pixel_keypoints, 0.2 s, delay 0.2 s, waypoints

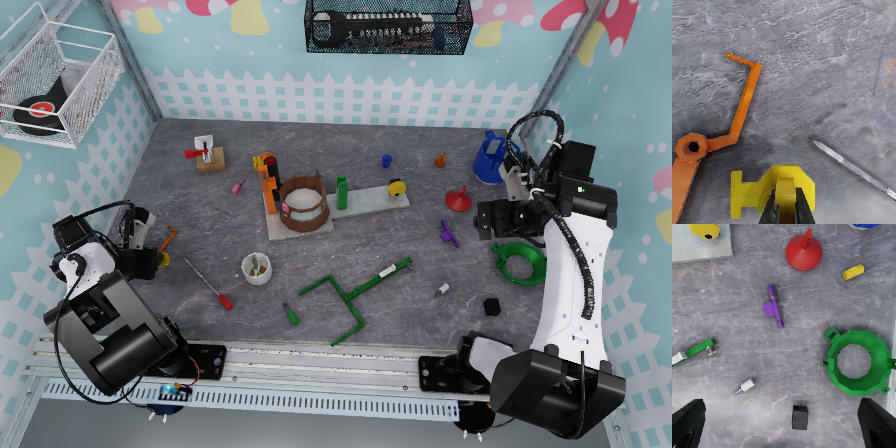R 319 -5 748, -6 8 100, 100 -7 6, 93. L -410 78 884, 18 -1 98, 98 10 -18, 9. Camera 845, 1 -56 -83

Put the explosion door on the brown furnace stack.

R697488500635499501691493500 L287521523329502516321503515
